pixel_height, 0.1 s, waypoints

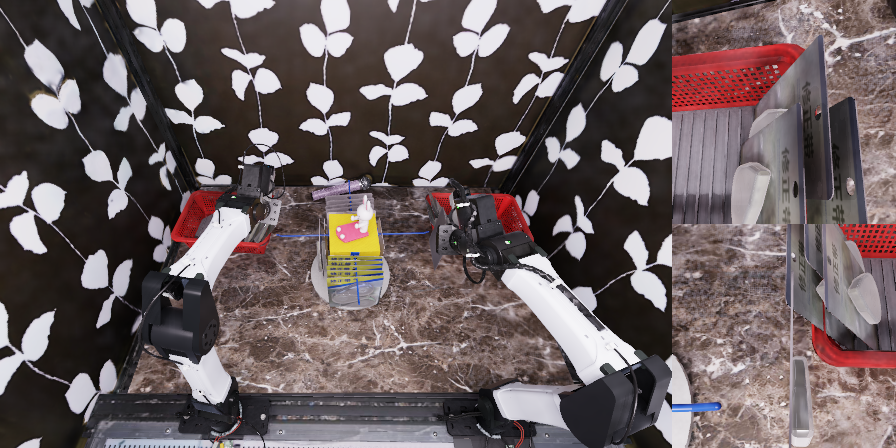R 281 635 483, 0 71 70, 100 0 0, 2. L -196 676 604, -9 73 67, 97 21 -9, 19. Camera 874, 1 78 63, 100 -1 0

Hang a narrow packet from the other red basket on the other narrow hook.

R444237226496499502498 L264210190500500498501
